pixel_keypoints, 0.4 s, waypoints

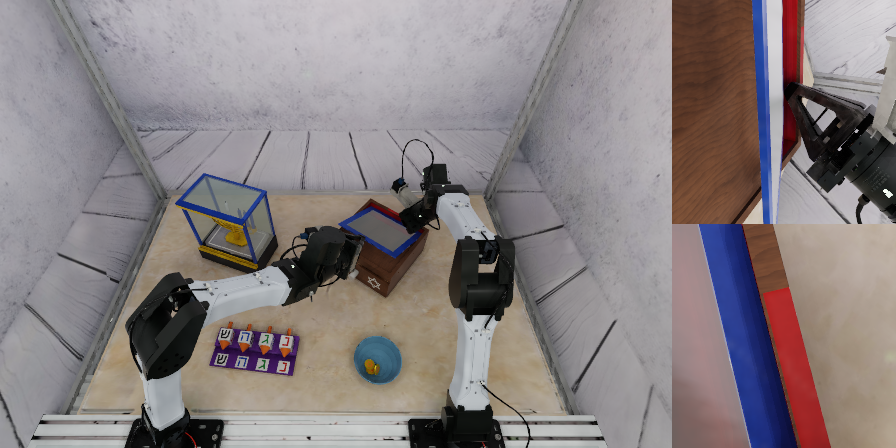R 203 -7 1030, -30 23 93, 79 -48 37, 0. L 57 51 877, 56 -29 78, 24 -84 -49, 35. Camera 879, 0 -65 -76

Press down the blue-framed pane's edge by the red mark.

R590482492567503492572498492 L495557503526515500520545504
